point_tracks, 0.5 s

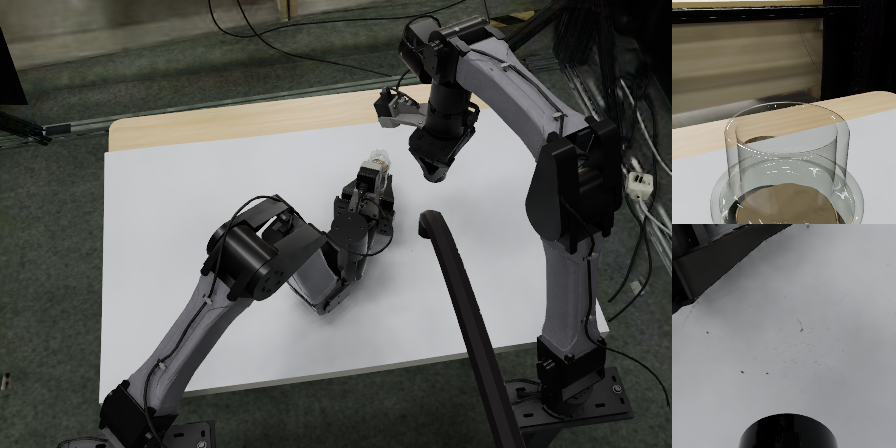R 159 -94 1139, 0 57 82, 55 -68 47, 41. L 71 -78 1262, 30 -81 51, 96 25 -16, 41. Camera 1043, 1 -56 -83
0: (447.4, 111.3, 1.040)
1: (428.0, 177.1, 1.124)
2: (446.9, 152.0, 1.153)
10: (357.5, 235.2, 1.201)
11: (393.8, 183.3, 1.257)
12: (360.1, 175.0, 1.267)

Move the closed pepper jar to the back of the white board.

0: (438.4, 110.8, 1.047)
1: (426.2, 167.9, 1.141)
2: (432.6, 159.8, 1.151)
10: (370.4, 241.3, 1.186)
11: (384.9, 184.0, 1.251)
12: (373.4, 182.4, 1.252)
